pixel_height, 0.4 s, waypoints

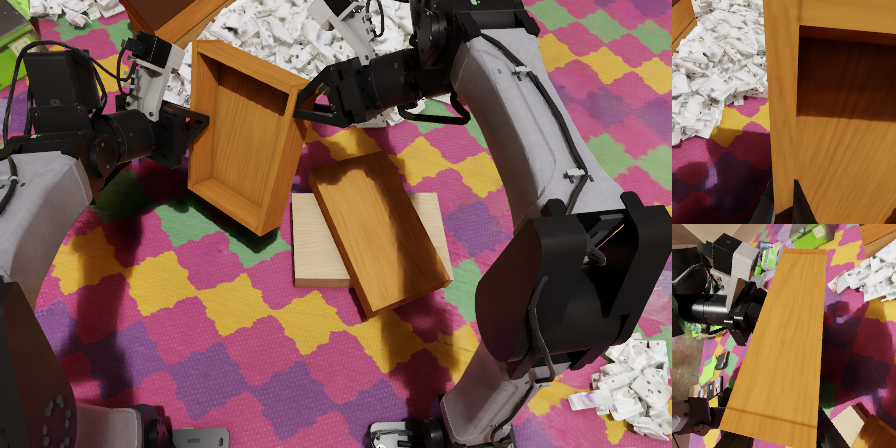R -2 450 379, -86 50 6, 39 58 71, 40. L -148 530 411, 56 51 66, 82 -23 -52, 9. Camera 716, 7 90 44, 100 -8 0

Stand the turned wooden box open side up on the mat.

R306105266500500499530 L201121179499502499491
